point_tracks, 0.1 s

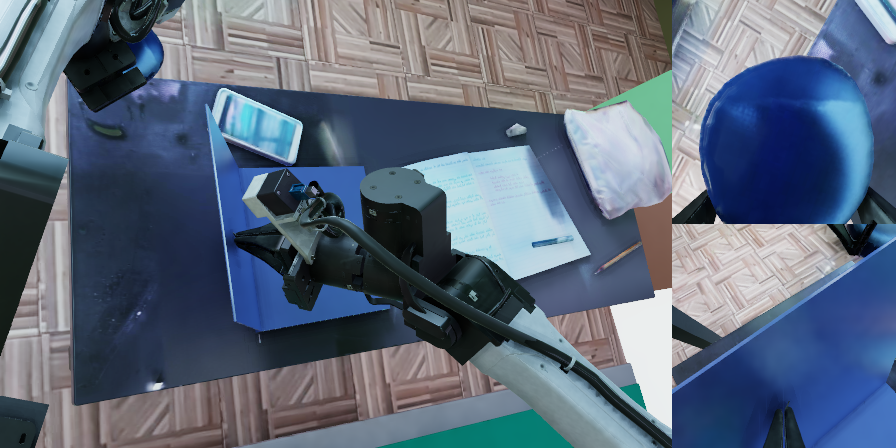R -95 19 625, -91 -16 38, 34 -79 50, 0. L -271 -183 648, -25 4 97, 54 83 11, 87. Camera 726, 50 -25 -83
0: (350.1, 262.1, 0.579)
1: (242.6, 249.2, 0.620)
2: (250.5, 234.0, 0.630)
10: (71.0, 17.2, 0.532)
11: (118.9, 99.9, 0.653)
12: (62.2, 16.0, 0.642)

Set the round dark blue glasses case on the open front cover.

0: (314.0, 260.9, 0.559)
1: (209.9, 243.2, 0.607)
2: (219.8, 228.4, 0.616)
10: (75.2, 14.2, 0.537)
11: (120.2, 88.0, 0.657)
12: (79.1, 26.6, 0.651)
